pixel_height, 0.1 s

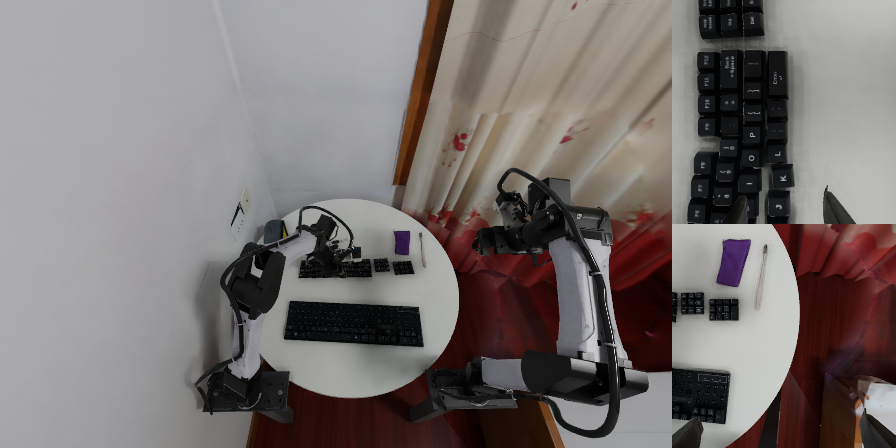R 396 564 405, -3 89 46, 100 1 4, 92. L 5 831 496, 49 87 1, 1 1 -100, 42. Camera 883, -1 76 65, 100 2 0

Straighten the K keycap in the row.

R494245319500500500500 L344272035498499500492
